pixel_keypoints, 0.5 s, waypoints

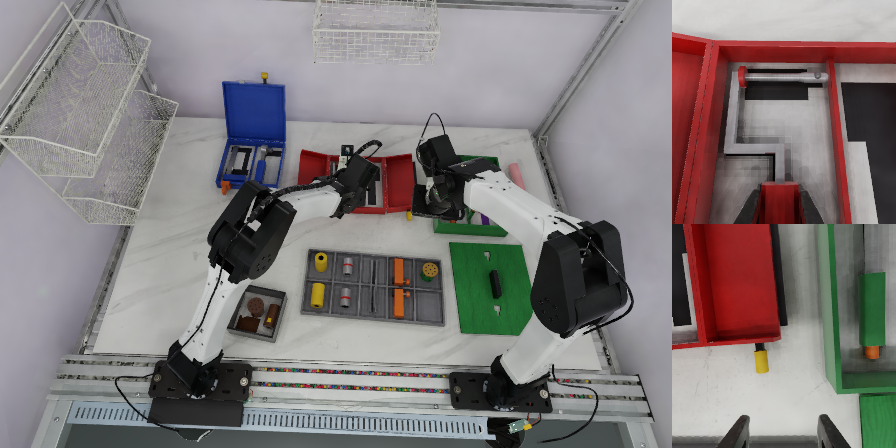R 212 -34 894, -2 17 98, 99 13 0, 40. L 25 -96 1018, 1 -22 98, 100 4 0, 21. Camera 853, 2 -51 -86

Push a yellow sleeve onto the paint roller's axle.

R527571431509543439538552442 L510457501513448501506447501
